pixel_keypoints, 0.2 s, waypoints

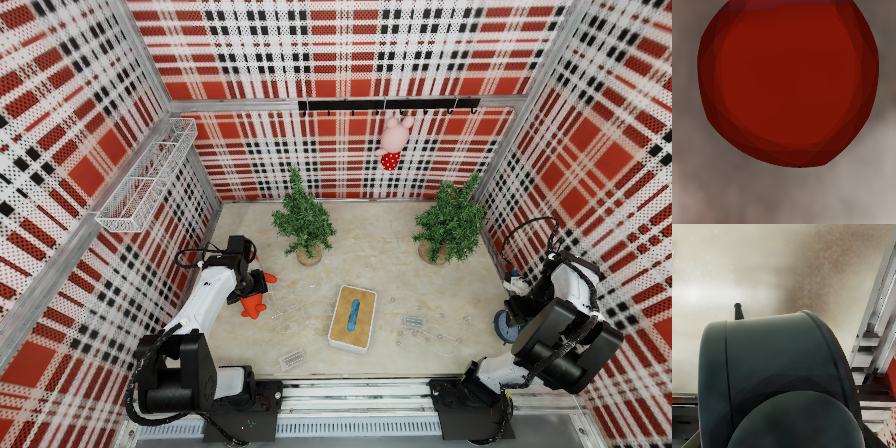R 524 276 763, 2 75 66, 100 -6 4, 62. L -265 210 838, -7 46 89, 93 -28 22, 64. Camera 879, 0 -65 -76

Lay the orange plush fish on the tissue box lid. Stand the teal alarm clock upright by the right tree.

R700597509665630516691634505 L412616446436624447411631462
